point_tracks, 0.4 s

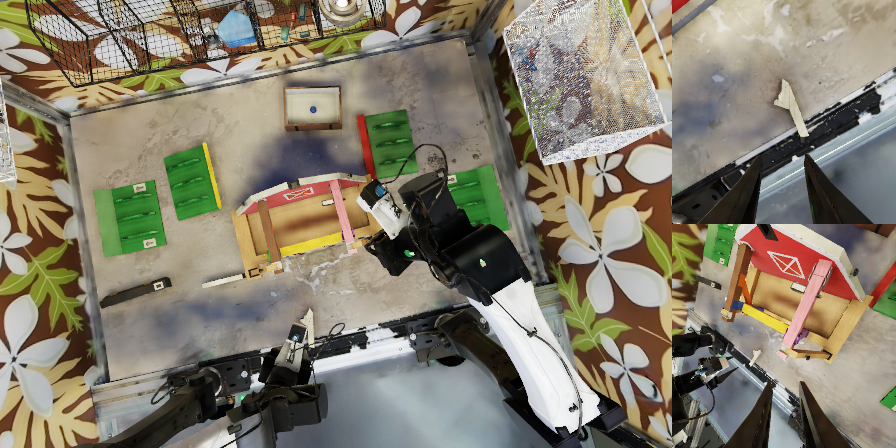R 72 35 614, -50 5 87, 70 -56 44, 26. L -97 296 765, 12 -21 97, 95 31 -5, 43. Camera 867, 0 -8 -100
0: (421.6, 242.7, 0.510)
1: (366.8, 250.2, 0.604)
2: (382.8, 235.7, 0.624)
10: (279.6, 387.6, 0.649)
11: (307.2, 356.1, 0.763)
12: (281.4, 347.2, 0.766)

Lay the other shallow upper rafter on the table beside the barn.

0: (421.6, 242.7, 0.510)
1: (366.9, 250.0, 0.604)
2: (382.7, 235.8, 0.623)
10: (298.7, 394.8, 0.645)
11: (317.5, 355.2, 0.762)
12: (289.8, 354.9, 0.760)
